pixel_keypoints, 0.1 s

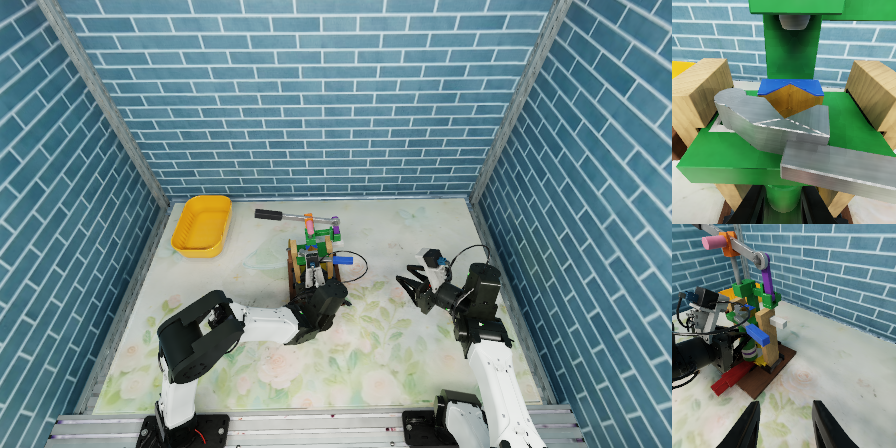R 168 121 793, -69 -34 64, 70 -54 47, 39. L -65 124 930, -16 -58 80, 99 -14 9, 26. Camera 914, 0 -64 -77

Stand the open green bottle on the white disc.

R615612500561588498578563502 L483609506481560504475562507
